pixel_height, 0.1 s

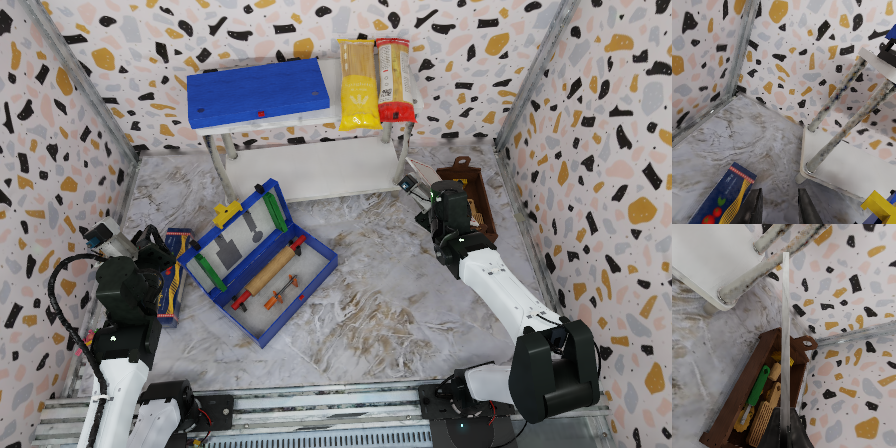R 237 745 544, 13 48 87, 60 -73 31, 5. L -378 685 407, -24 18 95, 86 -42 29, 24. Camera 949, 0 85 53, 100 0 0

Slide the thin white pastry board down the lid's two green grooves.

R438195222497497522495 L155236276505500481501
